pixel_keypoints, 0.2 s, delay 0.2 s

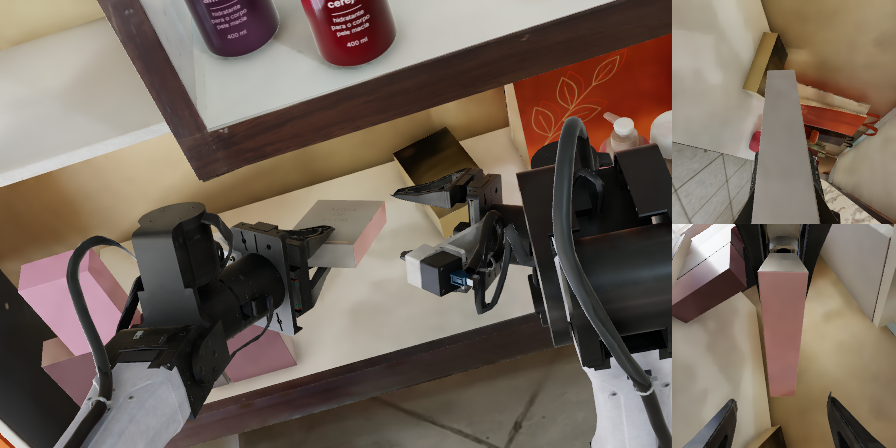R 75 2 936, -88 -9 48, -12 -92 -38, 63. L -13 22 910, 61 -36 70, -11 -92 -38, 24. Camera 850, -27 -63 -73

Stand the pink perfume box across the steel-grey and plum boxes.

R688519500577559502570442500 L405610501487521505489548495
